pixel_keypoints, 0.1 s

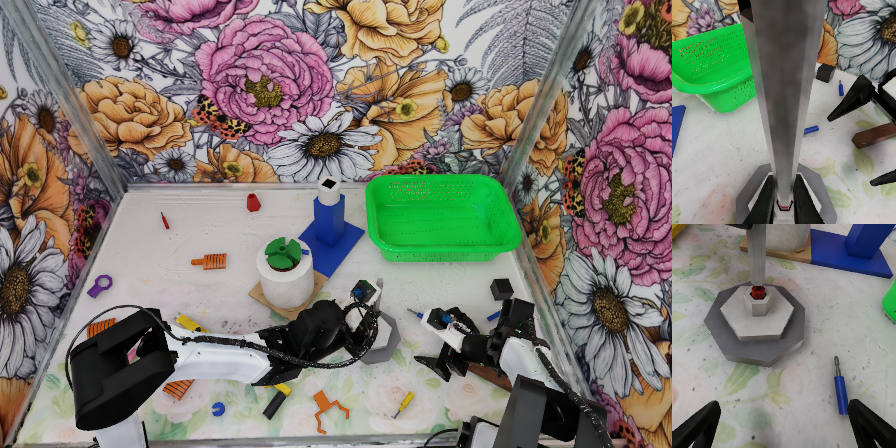R 195 242 863, -69 2 73, 47 -76 46, 92. L 74 180 829, 71 -22 67, 64 58 -50, 13. Camera 876, 0 -65 -76

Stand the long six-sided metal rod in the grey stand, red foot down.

R645688500582706500601636500 L493669507538640513531631505
